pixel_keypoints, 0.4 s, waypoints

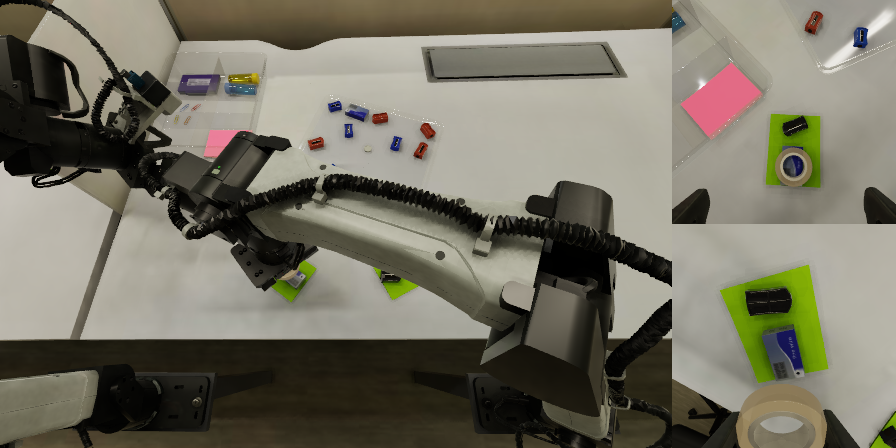R -83 64 473, -2 41 91, 77 -57 27, 46. L -262 -113 491, 47 -9 88, 70 64 -31, 93. Camera 541, -3 -42 -91

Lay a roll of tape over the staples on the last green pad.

R433524539434573541461543529 L259385500364430498326371501
